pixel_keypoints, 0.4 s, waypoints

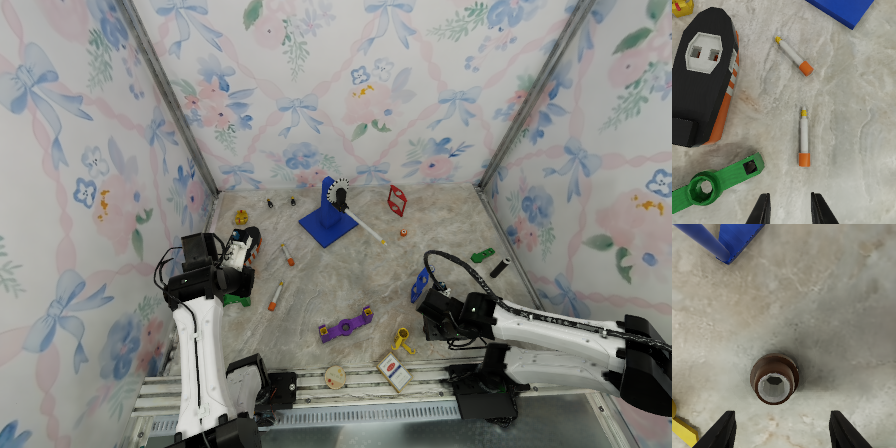R 289 298 795, 1 41 91, 100 -3 0, 55. L -232 133 717, 11 8 99, 98 15 -12, 24. Camera 859, 1 -62 -78

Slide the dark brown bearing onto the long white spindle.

R611652540581657533609656536 L387585500420579499402575501
